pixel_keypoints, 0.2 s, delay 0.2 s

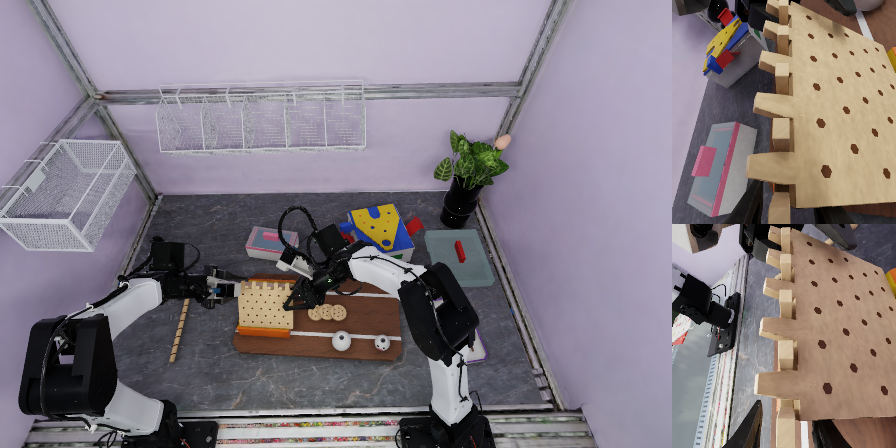R -116 193 841, -81 55 20, 5 -28 96, 35. L -240 158 875, 81 9 58, -4 99 -10, 34. Camera 881, -1 -64 -77

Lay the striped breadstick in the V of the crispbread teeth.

R499572491457621486461602495 L350593483399610484400573485
